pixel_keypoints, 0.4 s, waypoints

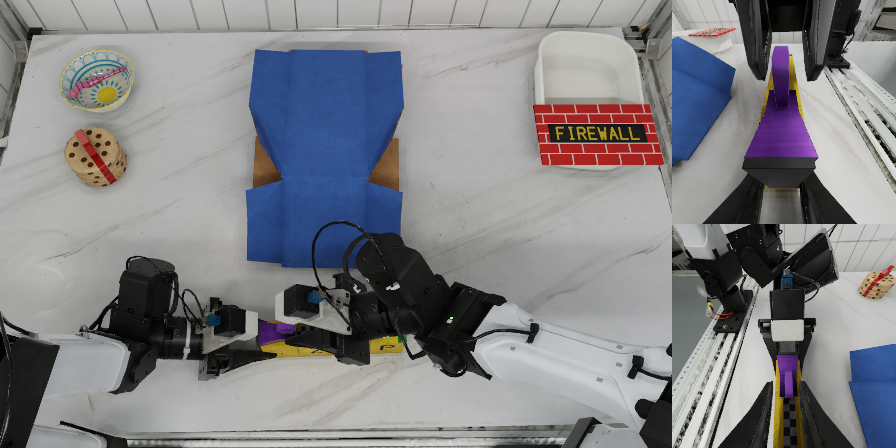R -51 135 744, -86 23 46, -2 -91 42, 29. L -97 166 820, 93 12 36, 4 92 -40, 35. Camera 846, 0 -40 -91

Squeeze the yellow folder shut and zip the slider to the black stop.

R614599420518626447530566452 L346668491434683494434662477
